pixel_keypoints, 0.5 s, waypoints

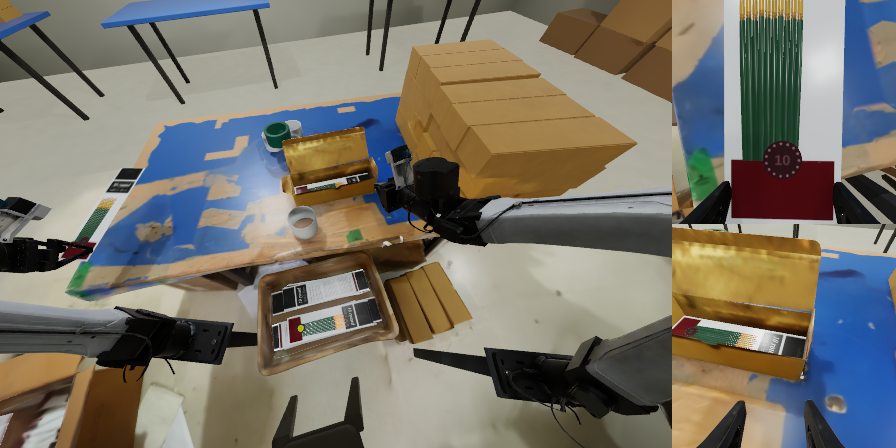R 136 -113 530, -36 -47 80, 91 -38 19, 43. L -642 63 457, 8 1 100, 100 4 -8, 73. Camera 528, -4 -52 -85

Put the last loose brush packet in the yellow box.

R577464501539445503556436500 L133541446247530457218525462
